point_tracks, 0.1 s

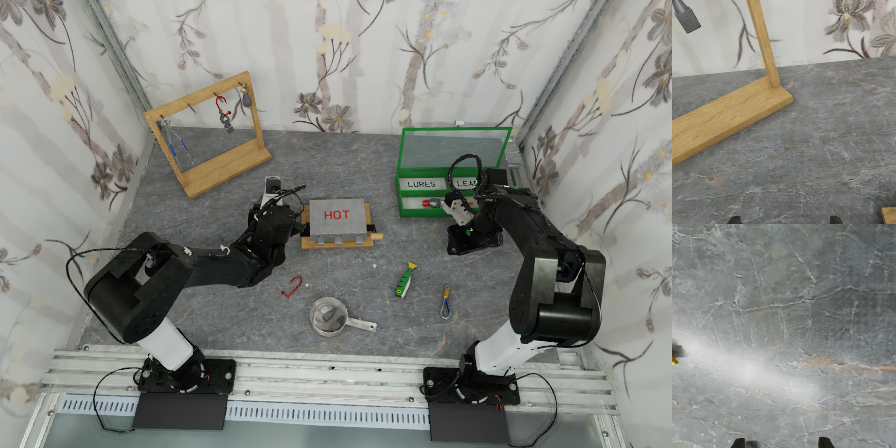R 295 60 936, -16 42 89, 94 -21 26, 32. L -159 -56 934, -14 -66 74, 98 3 22, 39. Camera 903, 1 -53 -85
0: (481.6, 228.5, 0.829)
1: (447.9, 251.1, 0.929)
2: (466.3, 246.2, 0.943)
10: (271.1, 234.7, 0.845)
11: (282.5, 201.6, 0.940)
12: (258.1, 200.4, 0.927)

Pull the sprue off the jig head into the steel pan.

0: (479.7, 235.6, 0.816)
1: (447.6, 255.7, 0.921)
2: (467.6, 253.5, 0.929)
10: (268.4, 218.3, 0.863)
11: (272.6, 183.2, 0.950)
12: (248.2, 184.9, 0.932)
